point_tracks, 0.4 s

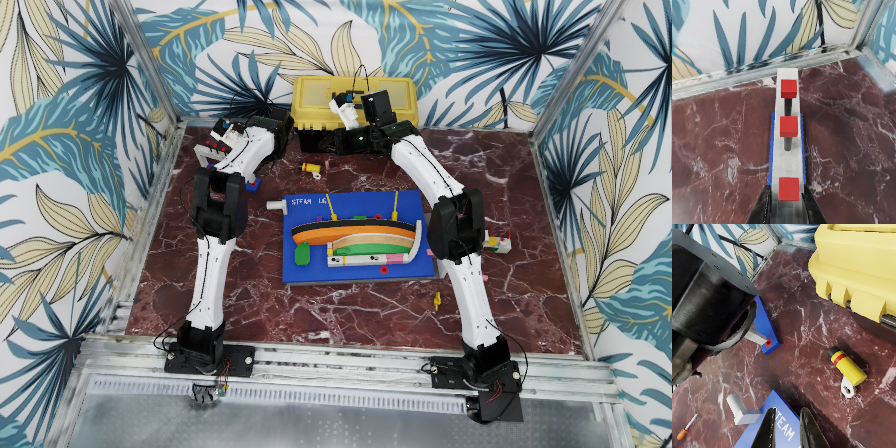R -28 -203 1042, -80 2 59, 57 -23 78, 15. L -291 -179 1107, -78 3 62, 35 -81 48, 18. Camera 979, 1 -50 -87
0: (364.7, 138.4, 0.971)
1: (321.2, 145.6, 1.029)
2: (329.3, 144.5, 1.056)
10: (258.6, 152.2, 1.033)
11: (232.9, 153.5, 1.116)
12: (226.3, 163.6, 1.098)

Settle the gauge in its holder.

0: (364.7, 138.4, 0.971)
1: (321.3, 145.6, 1.029)
2: (329.2, 144.5, 1.056)
10: (258.3, 151.9, 1.029)
11: (231.2, 155.5, 1.109)
12: (227.7, 161.0, 1.100)
